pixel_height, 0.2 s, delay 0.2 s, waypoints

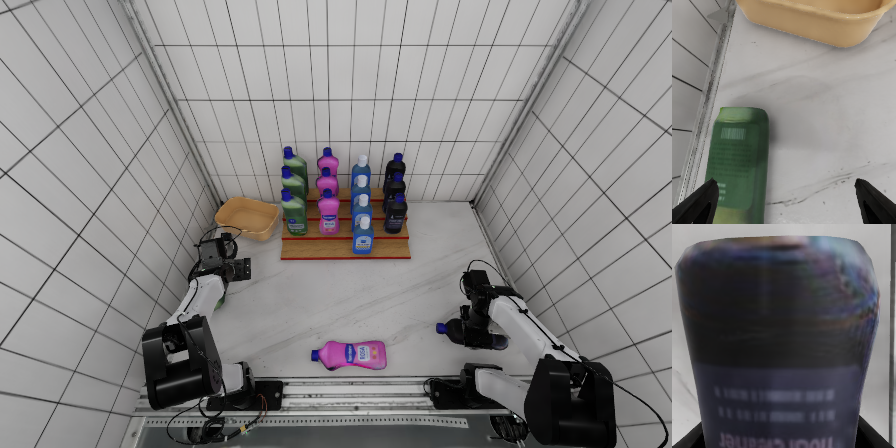R 402 837 270, 19 98 -3, -17 0 -99, 70. L -351 776 467, -23 76 61, 97 16 16, 91. Camera 889, 0 76 64, 100 1 0

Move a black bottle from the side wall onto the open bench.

R473336052499500498485 L220281078472501490501
